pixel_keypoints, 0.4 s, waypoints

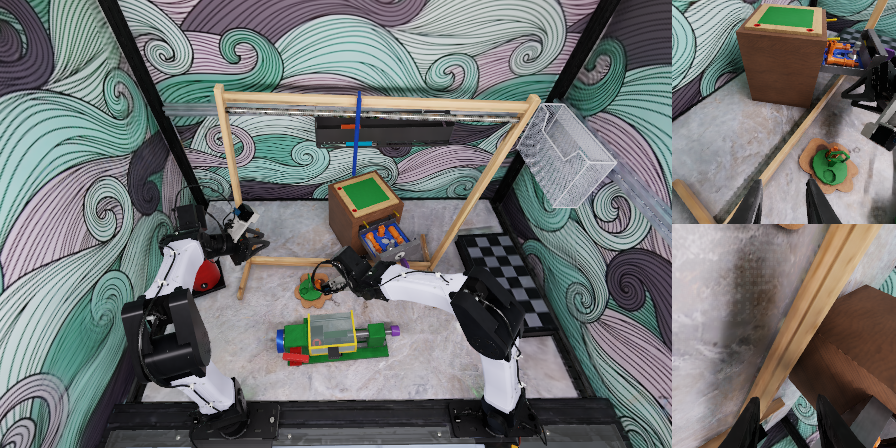R 68 137 941, 1 -5 100, -40 -92 -5, 37. L -199 43 851, 74 -8 67, 56 61 -55, 30. Camera 888, 0 -65 -76

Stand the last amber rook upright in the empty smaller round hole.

R516559472508572469504548477 L386534501433534498427519495
